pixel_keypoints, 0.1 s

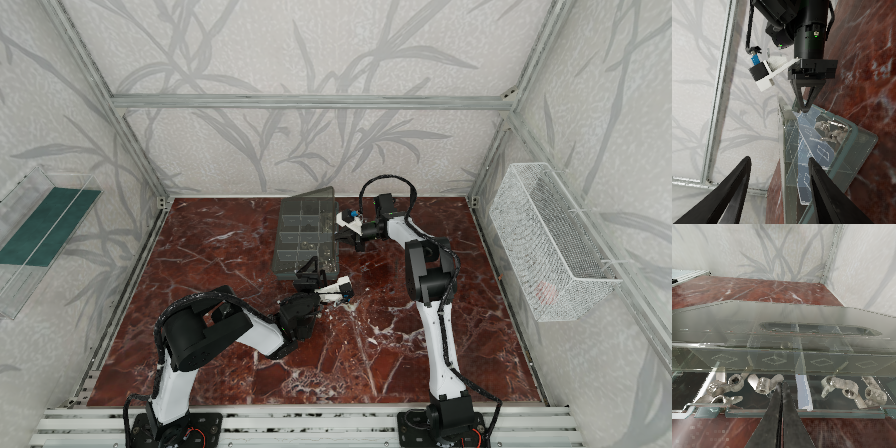R -4 45 1037, -94 19 27, 0 -81 58, 0. L -49 118 905, 20 -73 66, 30 68 66, 55. Camera 888, 0 -64 -77

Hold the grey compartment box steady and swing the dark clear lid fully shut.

R535521518499536517499528518 L474609520489564515481542523
